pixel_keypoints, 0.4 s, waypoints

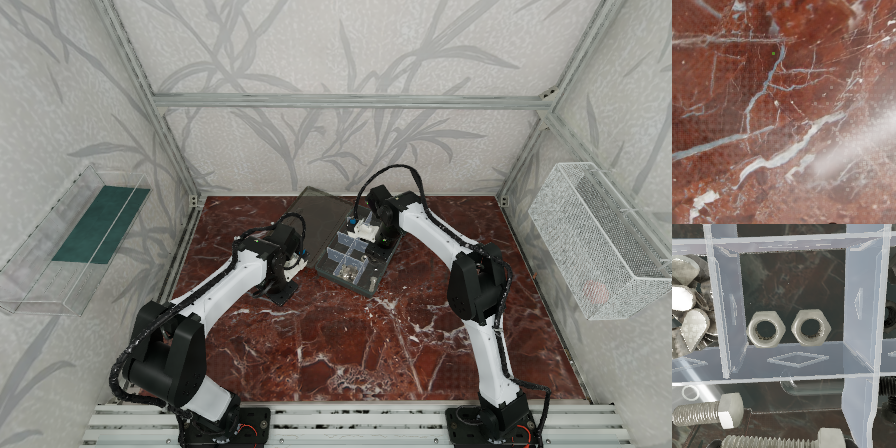R 119 93 959, -15 55 82, 49 -68 54, 50. L -150 184 854, -2 49 87, 79 54 -28, 39. Camera 886, 0 -63 -77

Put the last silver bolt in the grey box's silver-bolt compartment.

R554511489541558489548535485 L437581500453616499434593501
